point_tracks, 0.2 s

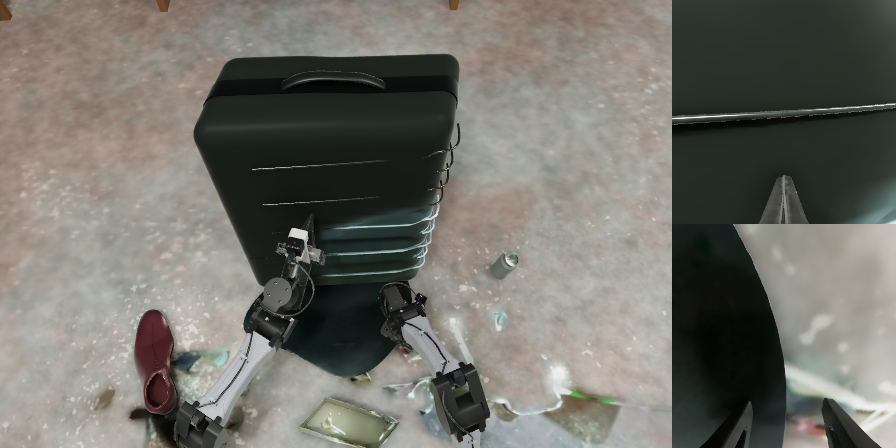R 189 317 1428, 12 35 93, 84 46 -28, 52. L -55 -10 1090, 25 -95 16, 96 24 -12, 0. Camera 1436, -1 -46 -89
0: (402.3, 328.6, 1.316)
1: (391.3, 328.7, 1.438)
2: (413.3, 341.9, 1.418)
10: (296.1, 273.1, 1.070)
11: (315.3, 220.7, 1.089)
12: (306.5, 218.6, 1.091)

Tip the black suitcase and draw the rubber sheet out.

0: (401.8, 328.9, 1.326)
1: (396.5, 331.7, 1.442)
2: (405.5, 337.1, 1.434)
10: (295.7, 266.5, 1.091)
11: (314.9, 215.7, 1.113)
12: (306.4, 213.6, 1.116)
